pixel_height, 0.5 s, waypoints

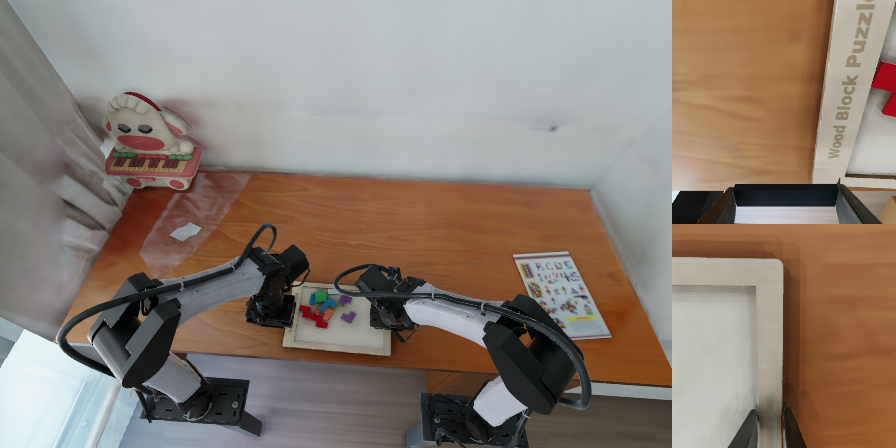R 141 879 311, 6 97 23, 99 -4 -10, 14. L -145 852 292, -3 99 -10, 100 2 -10, 59. Camera 906, 1 82 57, 100 -1 0

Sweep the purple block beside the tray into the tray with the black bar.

R384317017501497503486 L302324054486497499486
